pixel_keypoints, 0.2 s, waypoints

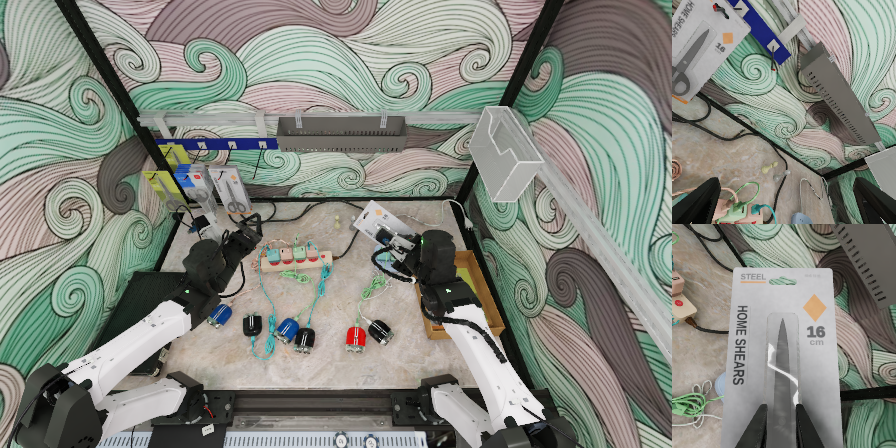R 166 43 765, -26 -41 88, 57 -80 -20, 19. L -236 5 767, 19 -69 70, 65 -44 -62, 95. Camera 883, -1 -64 -77

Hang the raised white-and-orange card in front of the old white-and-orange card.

R576551502548517490555503487 L401562475429487461412521482
